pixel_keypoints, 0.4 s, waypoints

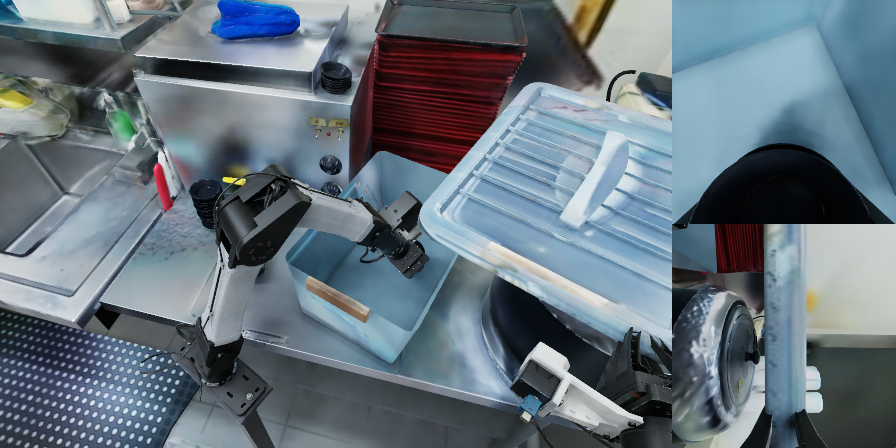R 297 111 383, 29 -71 65, 0 -67 -74, 15. L 172 79 925, 44 31 84, 59 61 -53, 77. Camera 784, 0 -67 -74

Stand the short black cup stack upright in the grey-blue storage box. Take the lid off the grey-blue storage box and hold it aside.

R830863500792674486803660515 L555542513580574520564551498
